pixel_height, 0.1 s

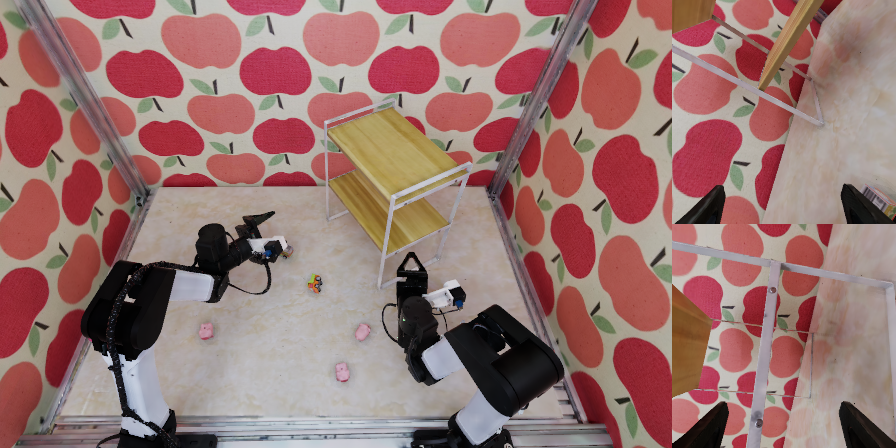R 181 749 470, 14 7 99, 14 99 -9, 81. L -156 751 590, 69 14 71, 30 83 -46, 83. Camera 890, 0 78 63, 100 0 0

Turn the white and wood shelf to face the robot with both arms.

R408263157510507516499 L291223150524520510497
